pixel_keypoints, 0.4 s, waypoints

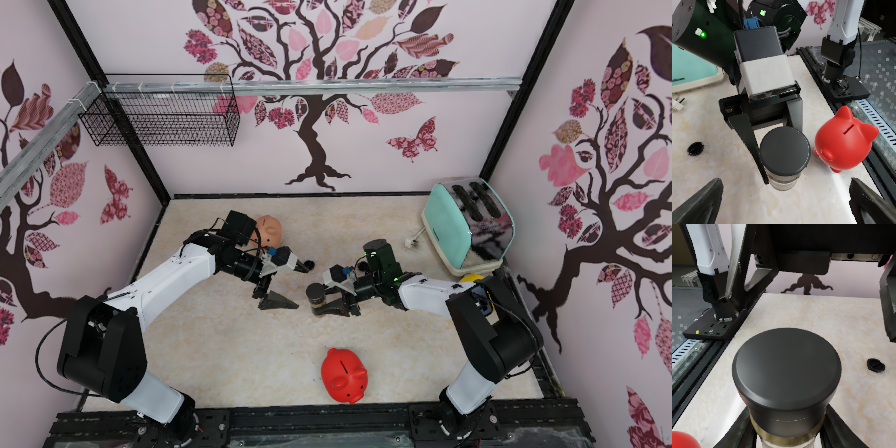R -41 187 803, -95 31 7, -20 -75 63, 43. L -86 144 760, 89 40 22, -19 76 -62, 91. Camera 889, 0 -65 -76

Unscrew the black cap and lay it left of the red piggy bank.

R530594491483623498482612465 L413565495456626489469566487
